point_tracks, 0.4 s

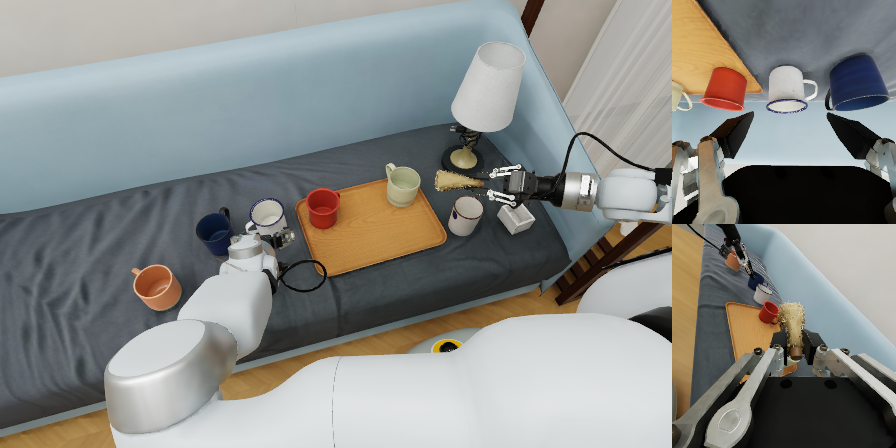R 286 -91 901, -88 -12 45, 14 -99 0, 21. L -172 17 1000, -8 -26 96, -99 13 -4, 97. Camera 974, 0 -55 -84
0: (525.3, 187.3, 0.847)
1: (464.5, 192.0, 0.901)
2: (467.1, 173.4, 0.901)
10: (260.4, 246.1, 0.884)
11: (241.4, 234.0, 0.997)
12: (289.3, 227.6, 1.002)

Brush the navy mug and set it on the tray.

0: (525.3, 187.3, 0.847)
1: (465.1, 187.2, 0.902)
2: (466.4, 178.2, 0.902)
10: (214.2, 260.0, 0.862)
11: (194.2, 250.4, 0.969)
12: (243.7, 237.5, 0.983)
